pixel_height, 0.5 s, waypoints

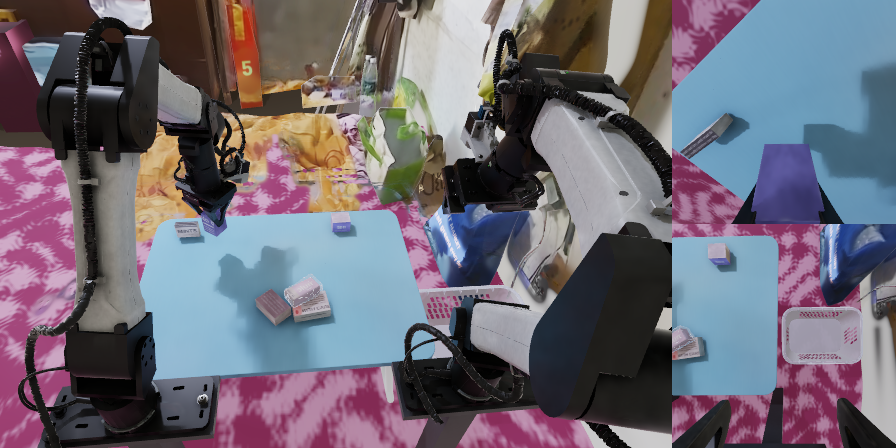R 221 379 472, -5 89 44, 99 0 10, 74. L -232 556 627, 0 100 4, 86 2 -50, 28. Camera 649, 3 67 74, 100 -4 0

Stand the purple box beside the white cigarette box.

R471206270500500500499 L222211052499424497498
